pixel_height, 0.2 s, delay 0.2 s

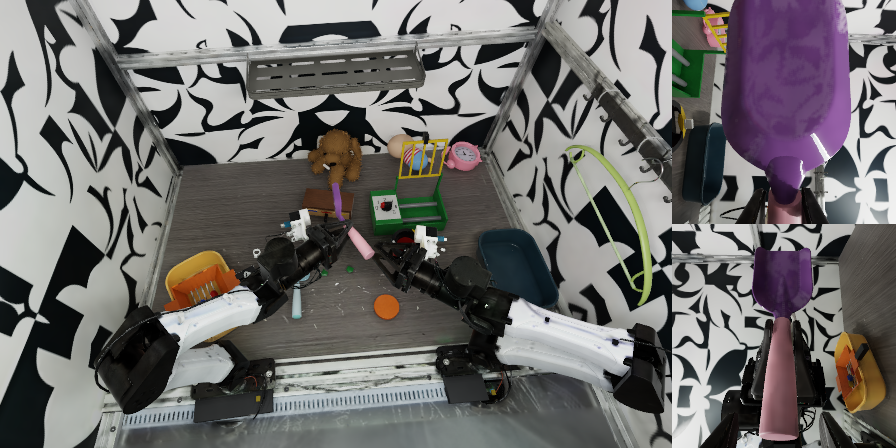R 82 661 367, -84 0 54, 1 100 1, 47. L 13 663 433, 77 -2 64, -4 -100 1, 19. Camera 940, -2 83 56, 100 2 0

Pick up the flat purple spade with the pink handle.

R374246281501498500499 L347228277500500500481
